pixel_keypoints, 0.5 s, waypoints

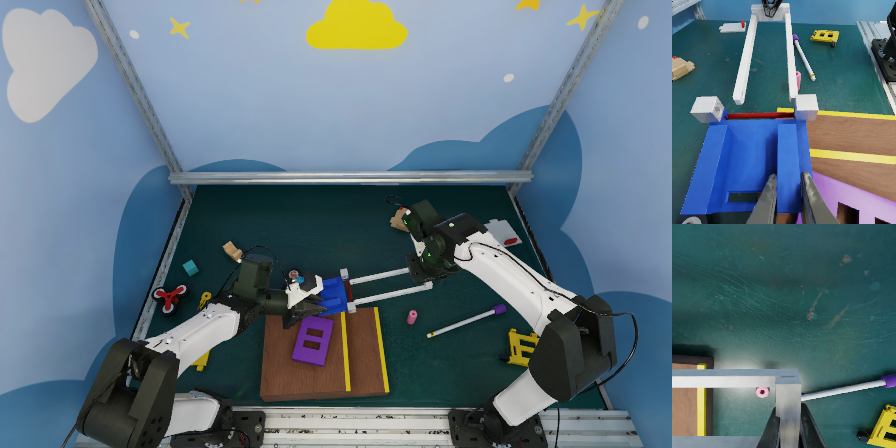R 217 122 840, 6 40 91, 98 -20 3, 15. L -36 194 826, 89 16 44, 17 77 -62, 15. Camera 892, -1 -63 -78

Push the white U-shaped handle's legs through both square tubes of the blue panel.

R589553505576576505583574505 L437617500485627506484615495
